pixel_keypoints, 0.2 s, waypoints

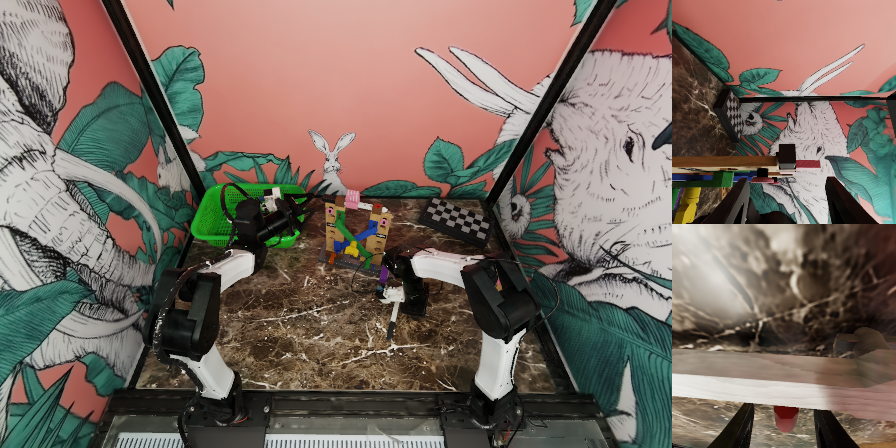R 247 265 909, 26 69 67, 35 -72 60, 43. L -71 -55 832, 78 -48 40, 1 -63 -77, 55. Camera 879, 1 -64 -77

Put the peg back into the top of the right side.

R577598500579642503583619497 L437501500474454496475485503
